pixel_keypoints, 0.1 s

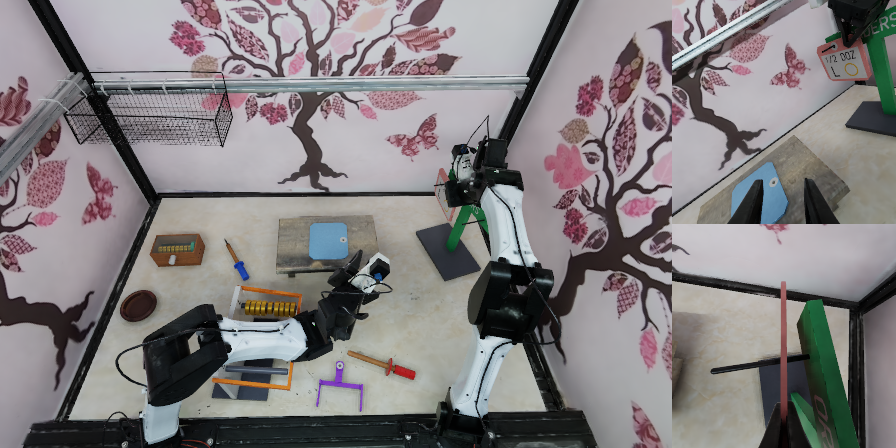R 317 -80 923, -6 0 100, 99 -16 6, 4. L 65 81 806, 33 -71 62, 82 55 19, 29. Camera 889, 0 -64 -77

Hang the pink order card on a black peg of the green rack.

R639449501615457501621455501 L512617500537561501518542499
